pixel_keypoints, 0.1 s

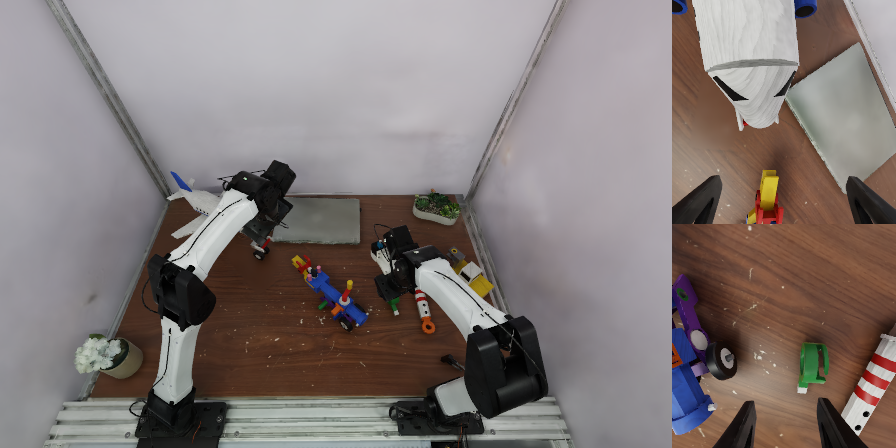R 141 178 871, -15 41 90, 89 -33 30, 44. L -188 2 897, -14 27 95, 56 -77 30, 93. Camera 896, 1 -63 -78

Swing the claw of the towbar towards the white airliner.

R573570524549598520573586516 L444493509459499505435540500
